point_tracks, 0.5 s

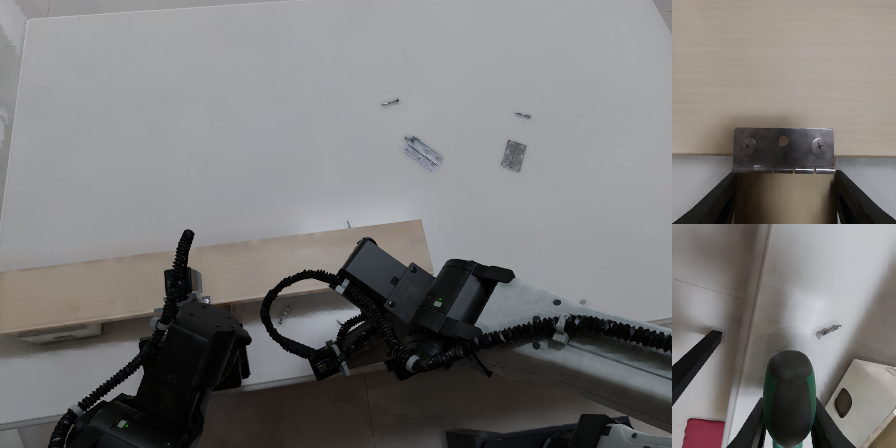R 68 142 601, -12 28 95, -41 -89 21, 32. L -173 148 597, -13 -17 98, 99 -13 11, 71. Camera 641, 5 -38 -92
0: (413.4, 324.9, 0.487)
1: (396.3, 349.8, 0.596)
2: (379.2, 312.9, 0.607)
10: (186.6, 383.2, 0.480)
11: (239.3, 330.9, 0.602)
12: (168.7, 341.9, 0.592)

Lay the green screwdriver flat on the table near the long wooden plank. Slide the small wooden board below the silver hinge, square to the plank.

0: (409.3, 327.7, 0.499)
1: (390.0, 339.5, 0.612)
2: (383.8, 325.5, 0.616)
10: (188.0, 387.8, 0.487)
11: (224.3, 339.5, 0.607)
12: (185.8, 345.2, 0.602)
